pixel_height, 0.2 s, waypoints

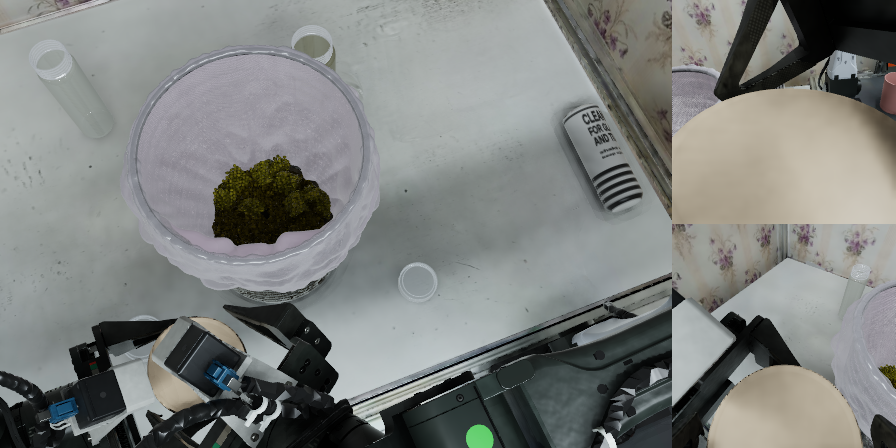R -101 501 60, -77 43 48, 54 2 84, 91. L -116 556 63, 89 20 41, 40 10 -91, 76. Camera 835, 0 94 33, 100 0 0

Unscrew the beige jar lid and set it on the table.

R202368332499499500501 L199371279500500500459
